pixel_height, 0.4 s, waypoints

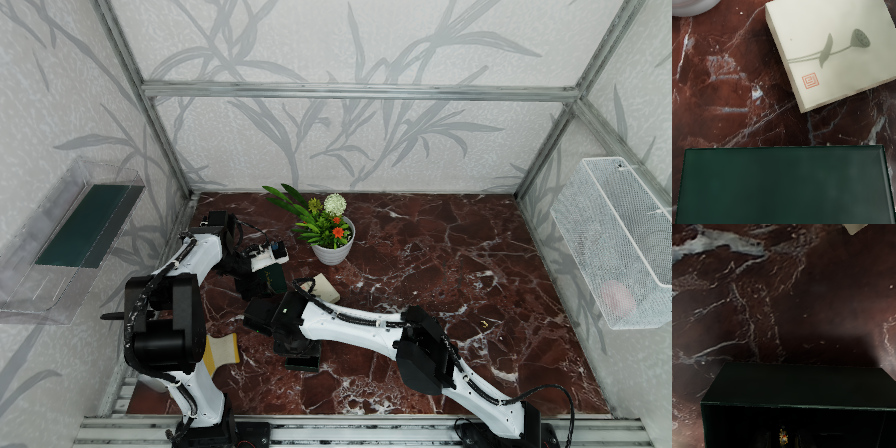R -76 855 308, 1 99 14, 100 0 -6, 15. L -168 792 462, 51 85 15, 31 -1 -95, 84. Camera 885, 1 77 63, 100 -1 0

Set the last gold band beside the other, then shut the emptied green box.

R301348029500500499487 L268280093500500500498
